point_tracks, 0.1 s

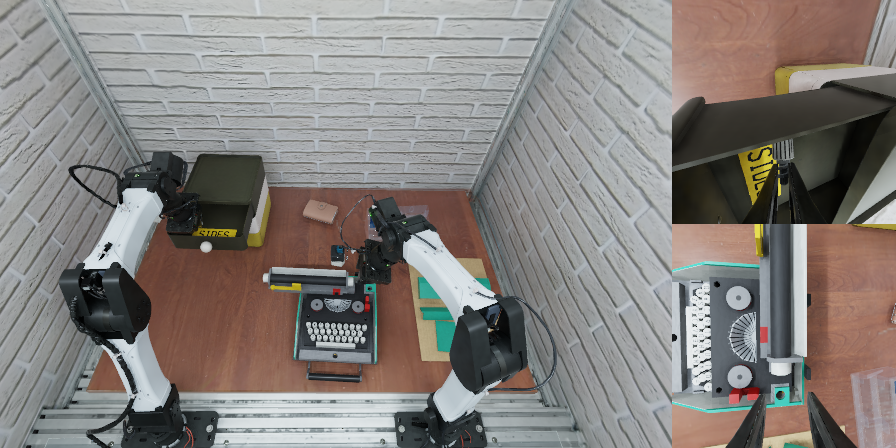R 64 126 858, -40 47 78, 4 -85 53, 34. L -374 -4 914, 4 30 95, 4 -95 30, 11. Camera 905, 1 -63 -78
0: (385.5, 254.5, 0.764)
1: (361.1, 283.6, 0.843)
2: (361.1, 263.9, 0.872)
10: (175.8, 207.1, 0.800)
11: (198.6, 217.2, 0.919)
12: (196.7, 228.1, 0.910)

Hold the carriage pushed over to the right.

0: (385.5, 254.5, 0.764)
1: (361.1, 283.5, 0.844)
2: (361.1, 264.0, 0.872)
10: (174.7, 207.0, 0.804)
11: (195.7, 217.7, 0.923)
12: (194.7, 224.7, 0.917)
